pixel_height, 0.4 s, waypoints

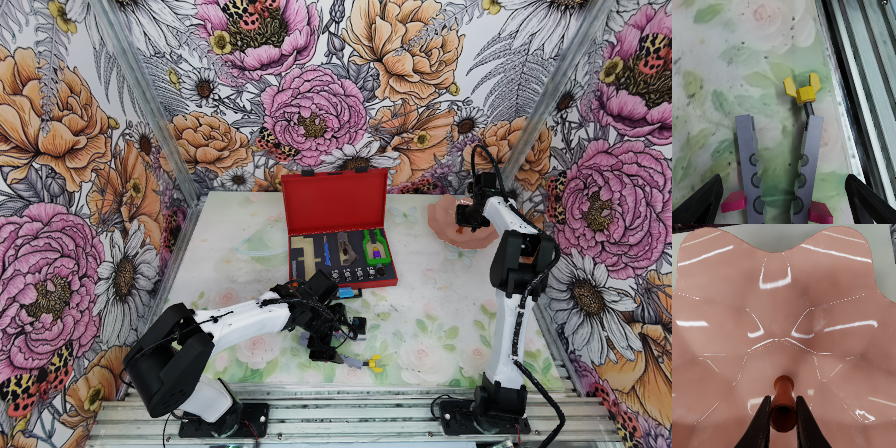R 446 818 712, 7 89 45, 99 0 -15, 19. L 21 807 297, 56 82 -11, -19 0 -98, 91. Camera 881, 1 76 65, 100 -1 0

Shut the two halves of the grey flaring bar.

R464223060499500501481 L347347038500500500501
